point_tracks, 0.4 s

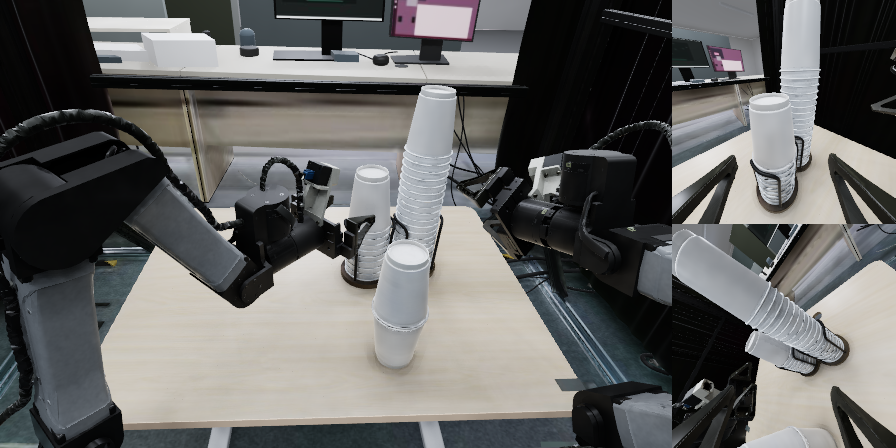R 224 -27 642, -45 -23 86, 60 63 49, 92. L 21 -23 700, 68 -39 62, 73 39 -56, 92. Camera 571, 2 -83 -56
0: (545.7, 224.2, 0.538)
1: (461.7, 182.4, 0.615)
2: (492.4, 229.0, 0.669)
10: (296.7, 239.1, 0.626)
11: (373.7, 223.1, 0.669)
12: (325.1, 199.0, 0.731)

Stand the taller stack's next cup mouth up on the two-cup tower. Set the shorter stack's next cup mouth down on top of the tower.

0: (527.4, 213.1, 0.557)
1: (452.5, 161.8, 0.620)
2: (493.0, 189.9, 0.683)
10: (297.9, 236.3, 0.629)
11: (371.8, 217.3, 0.679)
12: (320.2, 196.7, 0.738)
